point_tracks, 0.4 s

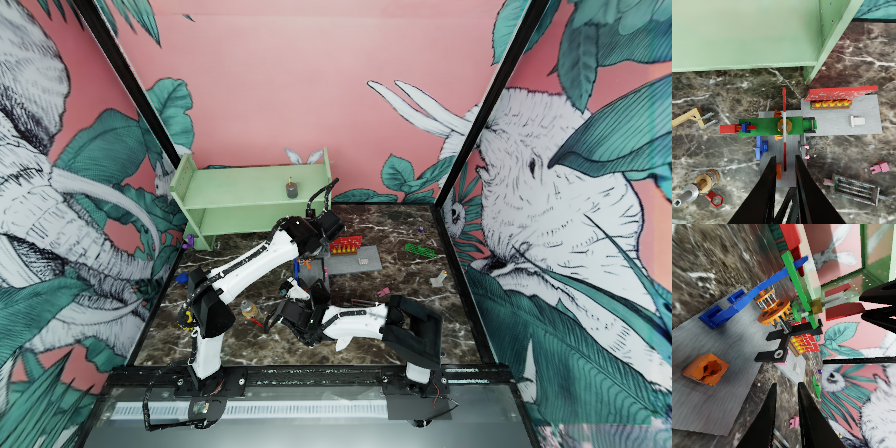R -59 201 830, 7 -47 88, 48 -76 -44, 19. L -79 81 819, -9 15 98, 99 -4 9, 17. Camera 891, 2 -63 -77
0: (312.7, 312.4, 0.725)
1: (315.7, 288.1, 0.839)
2: (320.8, 280.5, 0.822)
10: (311.8, 246.1, 0.701)
11: (317.8, 248.2, 0.821)
12: (306.4, 248.7, 0.817)

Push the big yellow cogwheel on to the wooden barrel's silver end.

0: (312.7, 312.4, 0.724)
1: (315.6, 288.1, 0.839)
2: (320.8, 280.5, 0.822)
10: (302.5, 239.6, 0.658)
11: (309.4, 242.9, 0.778)
12: (297.3, 244.8, 0.773)
